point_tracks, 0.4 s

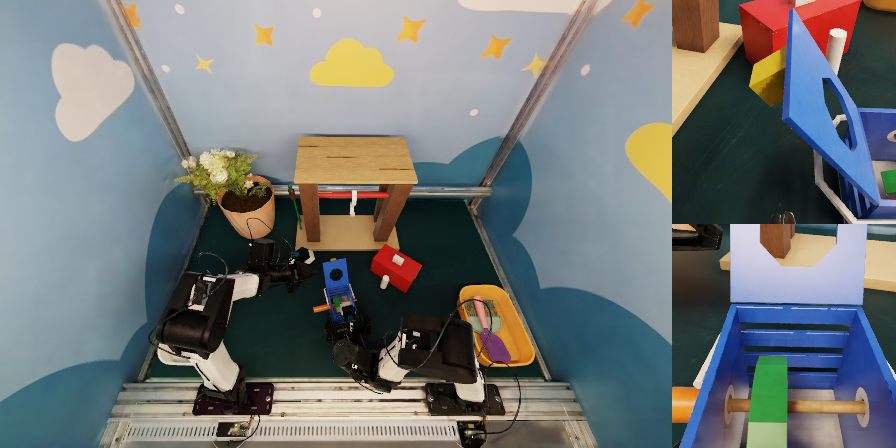R 21 279 856, -25 -54 80, 97 -18 18, 90. L -68 156 881, 88 6 47, 27 75 -61, 0. Camera 884, 2 -64 -77
0: (354.6, 348.2, 0.760)
1: (325.6, 317.7, 0.846)
2: (359.6, 309.1, 0.866)
10: (278.0, 273.5, 0.825)
11: (315.4, 275.4, 0.875)
12: (314.0, 270.1, 0.887)

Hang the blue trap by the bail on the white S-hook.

0: (354.4, 347.6, 0.759)
1: (330.6, 315.7, 0.848)
2: (354.3, 309.8, 0.862)
10: (278.0, 273.5, 0.825)
11: (315.4, 275.4, 0.875)
12: (314.0, 270.0, 0.887)
